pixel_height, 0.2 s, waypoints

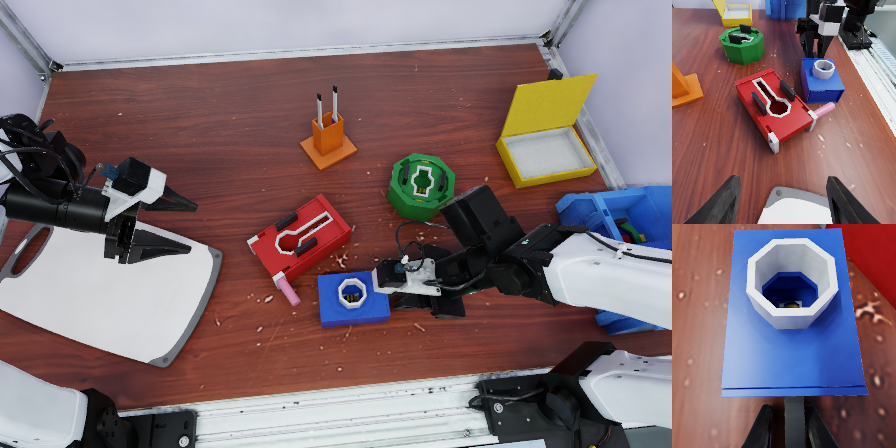R 103 596 168, -63 78 -5, -8 0 100, 21. L -211 489 237, 88 48 2, 4 -5 -100, 63. Camera 617, 0 90 44, 100 0 0

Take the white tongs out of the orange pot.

R398295024501500502501 L184227128500500500501
